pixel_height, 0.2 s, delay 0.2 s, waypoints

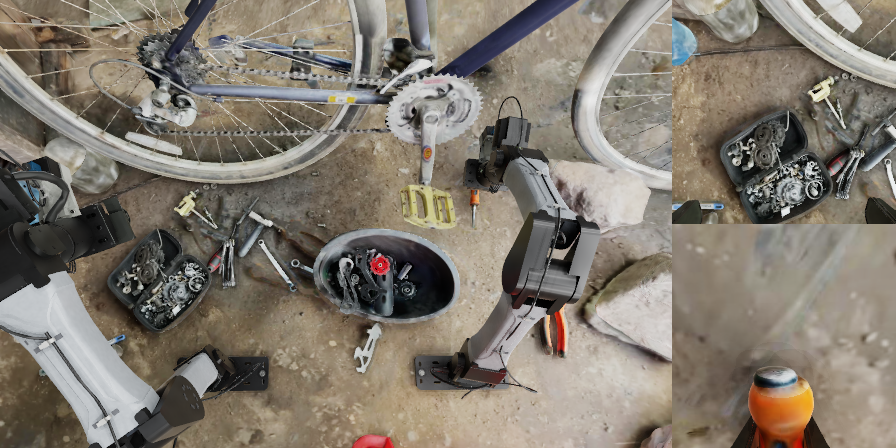R 355 884 403, 2 96 29, 99 1 -12, 23. L -387 604 191, -18 87 46, 93 0 36, 92. Camera 910, 1 95 31, 100 -1 0

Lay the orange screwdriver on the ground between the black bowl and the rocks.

R475182016498500500477 L097226306500502500500
